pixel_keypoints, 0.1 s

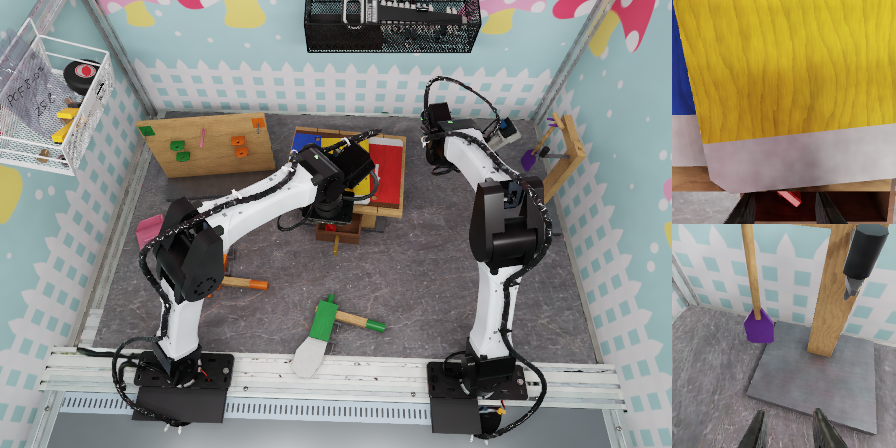R 372 -145 952, 86 3 50, 25 84 -47, 29. L -13 -19 920, 3 23 97, 99 11 -5, 36. Camera 922, 0 -48 -87

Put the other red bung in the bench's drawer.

R624416474654419483661440486 L490459470504484474482481474
